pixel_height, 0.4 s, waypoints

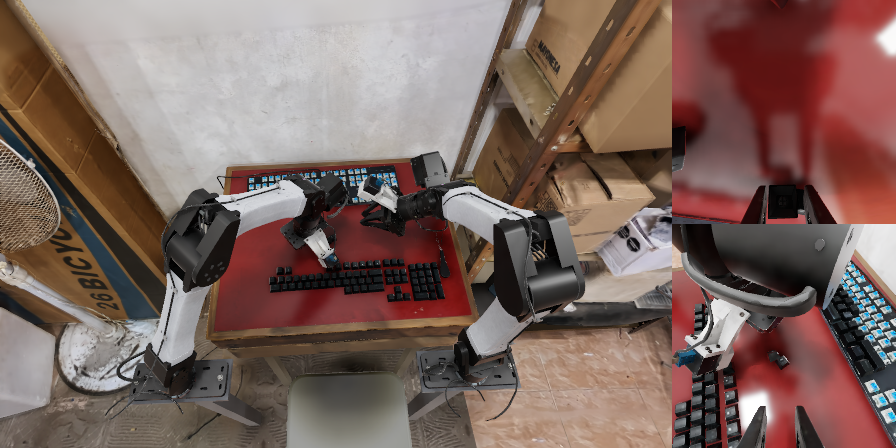R 62 731 491, -80 58 15, 19 1 98, 21. L -100 836 496, -17 97 20, -75 0 -66, 26. Camera 853, -1 84 54, 100 1 0

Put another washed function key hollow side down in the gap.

R366218121499500500499 L303239016500500499495
